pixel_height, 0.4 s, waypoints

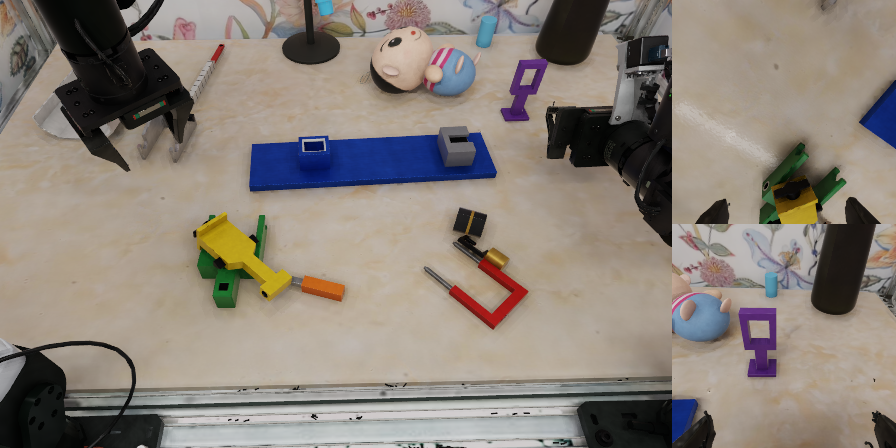R 332 379 498, -1 26 96, 100 -3 2, 93. L -212 342 392, -1 99 12, 77 -7 63, 64. Camera 481, 0 77 63, 100 1 0

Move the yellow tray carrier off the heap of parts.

L177169131463488471499
